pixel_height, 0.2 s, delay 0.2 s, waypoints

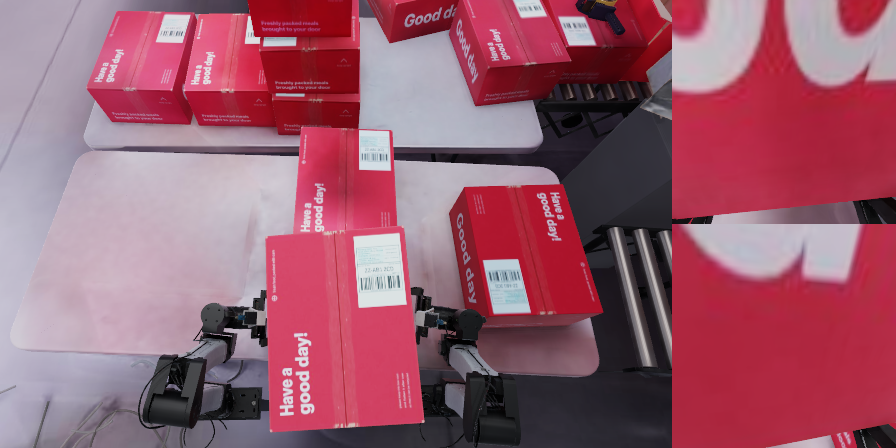R 155 1031 230, -99 -2 13, 13 -31 94, 95. L -119 1047 214, 100 -1 -2, -2 21 -98, 95. Camera 1248, 1 91 42, 100 -1 0

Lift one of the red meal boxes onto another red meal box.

R394308228504504501501 L288312218509491497500
